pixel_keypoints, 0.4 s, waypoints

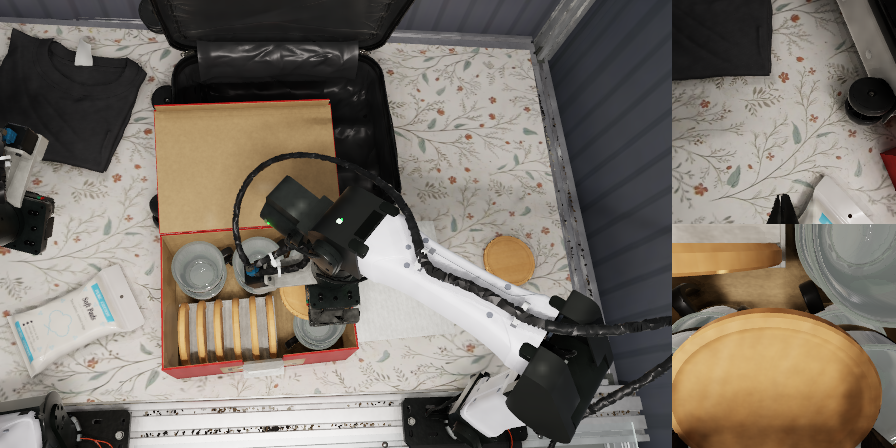R -15 89 782, -12 35 93, -10 -93 34, 91. L -394 -23 716, 3 -21 98, 97 24 3, 0. Camera 886, 12 -35 -93

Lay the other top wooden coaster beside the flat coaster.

R499557501493644503487542499 L151503500216477500202472500
